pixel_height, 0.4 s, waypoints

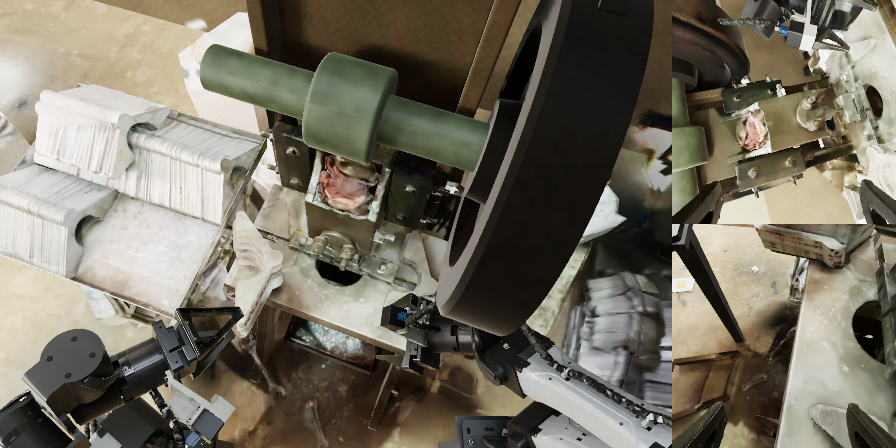R 94 830 203, -77 62 17, 17 -6 98, 80. L -134 625 162, 81 26 52, -28 96 -5, 88. Camera 895, 1 90 45, 100 -1 0

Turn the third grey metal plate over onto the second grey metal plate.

R388335062499499499501 L230329264494500499501
